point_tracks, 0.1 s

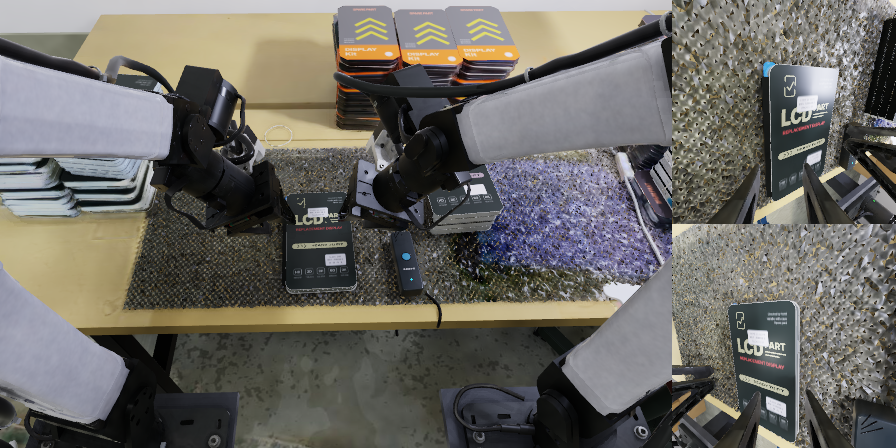R 28 -10 627, -46 35 82, 89 25 39, 36. L -82 -2 618, 48 37 80, 87 -34 -36, 35. Camera 547, 0 -60 -80
0: (405.4, 180.8, 0.529)
1: (338.3, 211.6, 0.616)
2: (372.6, 221.8, 0.638)
10: (218.4, 184.6, 0.522)
11: (293.8, 215.9, 0.608)
12: (261.5, 229.1, 0.628)

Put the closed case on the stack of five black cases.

0: (405.6, 185.6, 0.533)
1: (339.0, 215.6, 0.620)
2: (372.5, 225.4, 0.642)
10: (220.1, 188.9, 0.526)
11: (294.5, 219.5, 0.612)
12: (262.7, 232.5, 0.632)
